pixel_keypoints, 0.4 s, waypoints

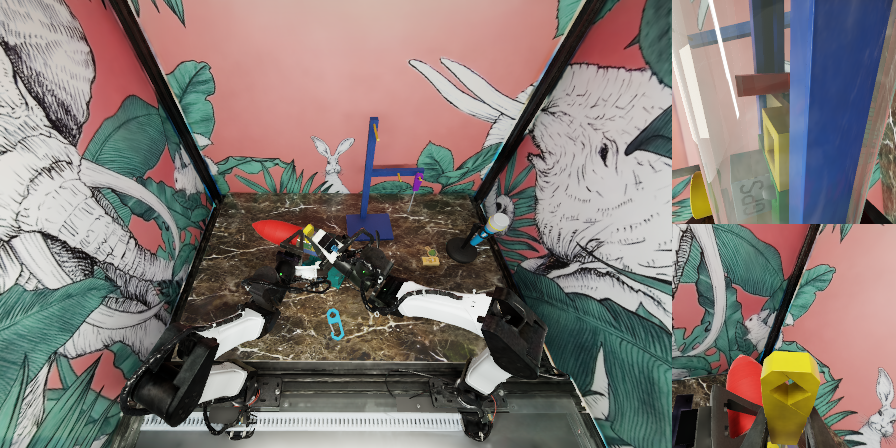R -61 27 698, -76 -58 28, 64 -76 15, 23. L -108 49 805, 32 -78 54, -14 52 84, 70. Camera 886, 0 -62 -78

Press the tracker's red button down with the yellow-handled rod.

R512560495473520493478511488 L447578500463530480464518522
